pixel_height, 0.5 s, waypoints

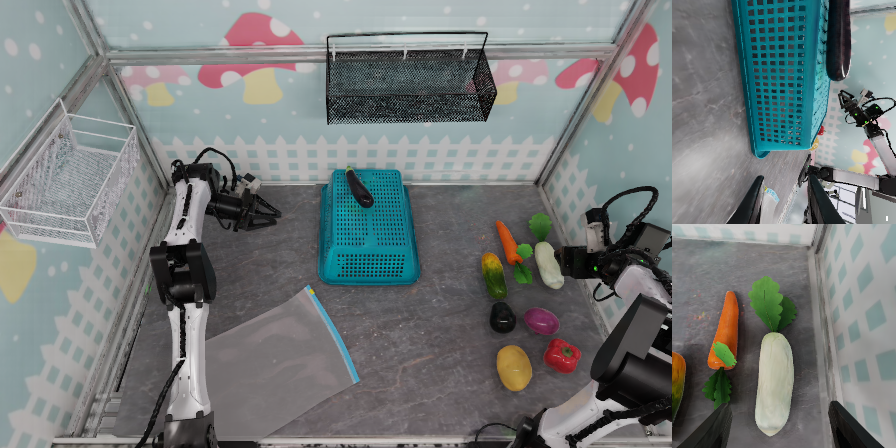R 547 761 519, 3 68 73, 100 -5 1, 70. L -158 760 630, 90 43 5, 43 -90 -1, 31. Camera 887, 0 78 63, 100 0 0

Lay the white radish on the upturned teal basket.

R567262095495501506501 L274220126496500500501
